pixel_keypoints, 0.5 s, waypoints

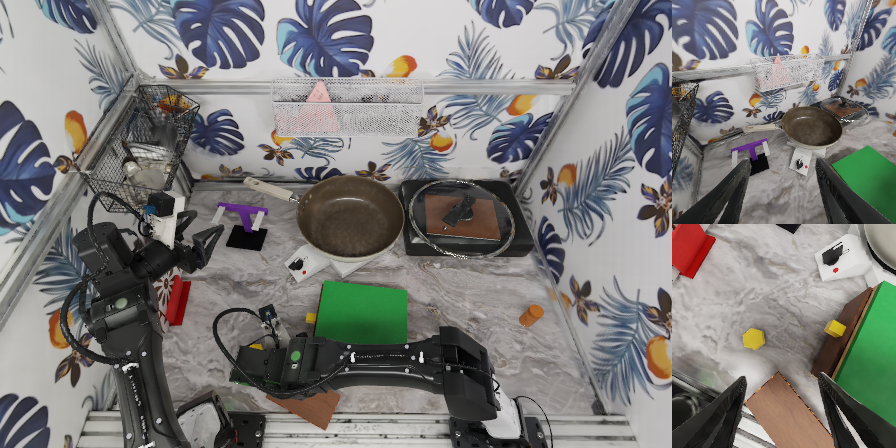R -119 277 772, -24 8 97, 91 -33 25, 74. L -253 -2 679, 50 -55 67, 86 40 -31, 64. Camera 902, 1 -62 -78

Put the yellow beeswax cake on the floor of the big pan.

R432726538402721520444686534 L317557500387513498353485501
